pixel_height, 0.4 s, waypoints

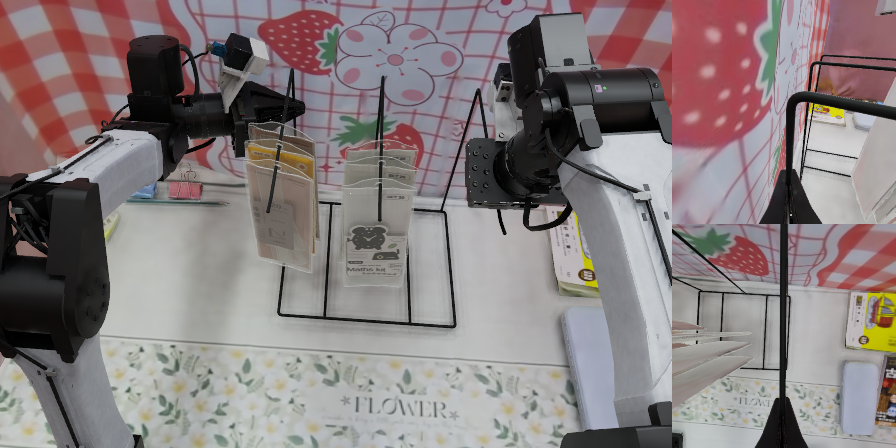R 176 526 396, -6 92 39, 100 6 1, 3. L -54 564 565, 96 13 25, 25 1 -97, 3. Camera 803, 0 83 56, 100 0 0

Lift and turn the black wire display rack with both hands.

R486199269505504503497 L299125207498500501497
